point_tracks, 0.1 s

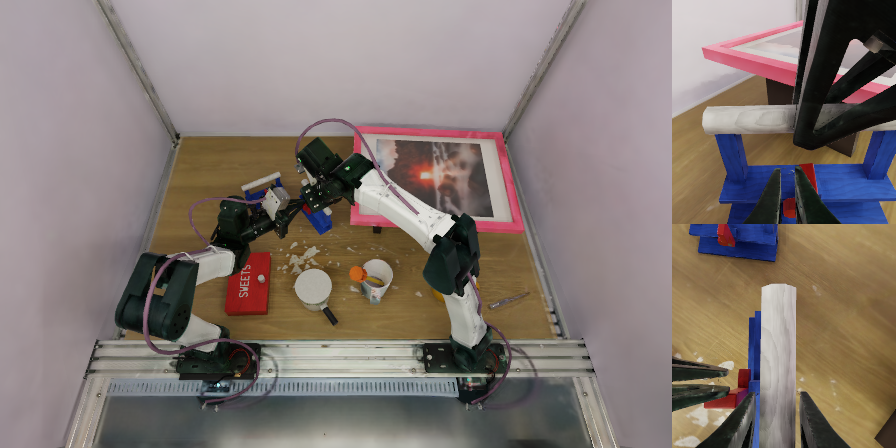R -50 -70 925, -30 8 95, 82 -49 30, 16. L -92 -52 933, 81 -43 40, 58 71 -40, 0. Camera 950, 0 -51 -86
0: (329.6, 188.3, 0.811)
1: (310.6, 199.9, 0.920)
2: (322.3, 193.3, 0.931)
10: (258.4, 224.1, 0.884)
11: (302.2, 206.6, 0.929)
12: (298.1, 201.3, 0.937)

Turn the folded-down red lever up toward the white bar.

0: (329.6, 188.3, 0.811)
1: (313.2, 198.4, 0.922)
2: (319.8, 194.8, 0.928)
10: (251.5, 226.4, 0.880)
11: (296.5, 210.3, 0.924)
12: (292.6, 204.8, 0.933)
